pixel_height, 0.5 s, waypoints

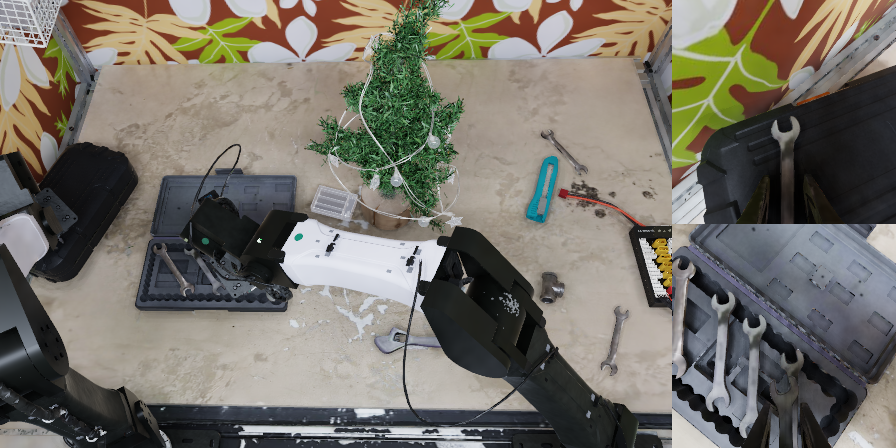R -176 791 404, -28 85 45, 80 -5 59, 20. L -516 771 465, -48 74 47, 69 -2 73, 21. Camera 853, -4 86 51, 100 4 0

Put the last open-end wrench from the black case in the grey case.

R216247061499504506480 L043233068494500496479
